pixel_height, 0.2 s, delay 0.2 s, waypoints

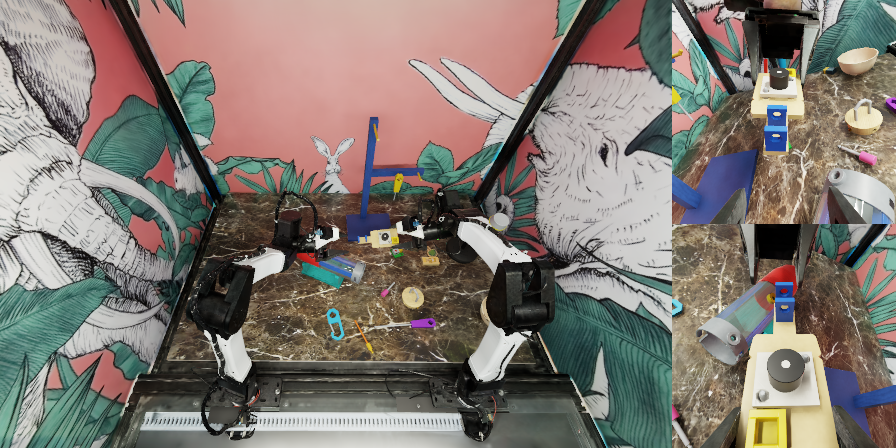R 181 696 500, -87 48 13, -6 -35 93, 56. L 23 708 484, 97 19 12, 6 30 -95, 49. Camera 886, 0 78 62, 100 0 0

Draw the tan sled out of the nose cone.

R394236196499500502458 L345240191507498497501
